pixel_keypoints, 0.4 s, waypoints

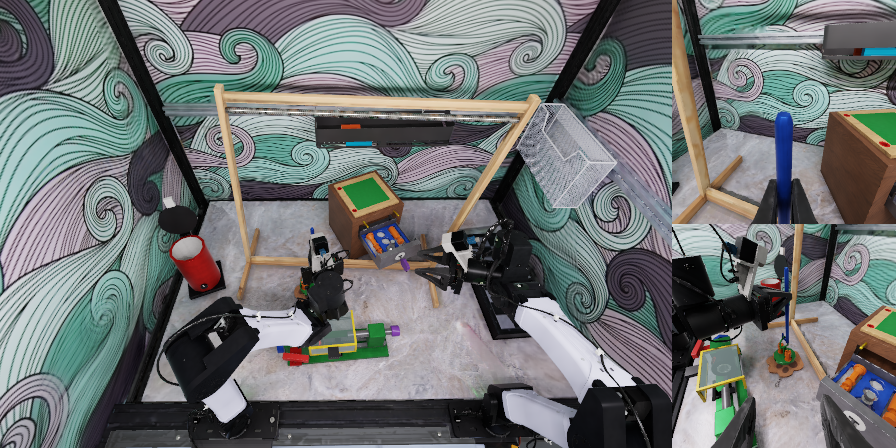R 198 89 730, -95 -13 30, 29 -74 61, 43. L -57 51 801, -30 -75 60, 95 -23 19, 9. Camera 888, 0 -65 -76

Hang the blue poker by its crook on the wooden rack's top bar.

R640570500583576497586539503 L491602537482542534475545536
